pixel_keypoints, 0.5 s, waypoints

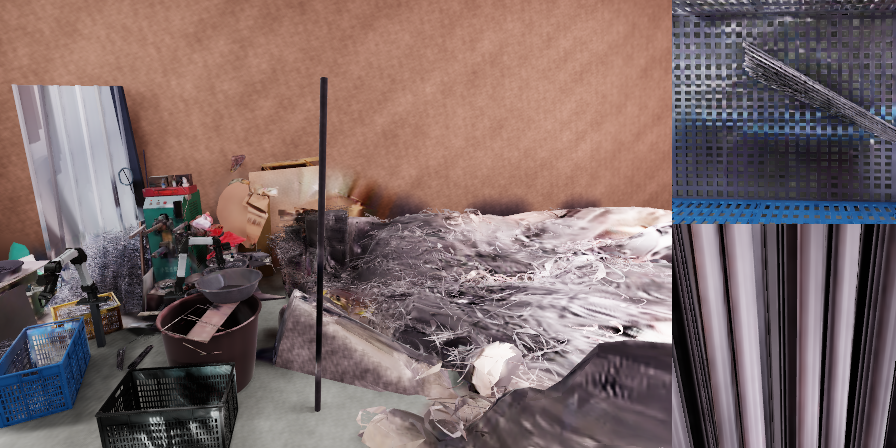R -956 371 2834, 7 96 27, 57 19 -80, 35. L -1895 517 2207, -31 95 1, -44 -15 88, 95. Camera 1608, 0 -97 -24

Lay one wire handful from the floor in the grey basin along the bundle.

R384544498388564494389564504 L218593501215614502209624502
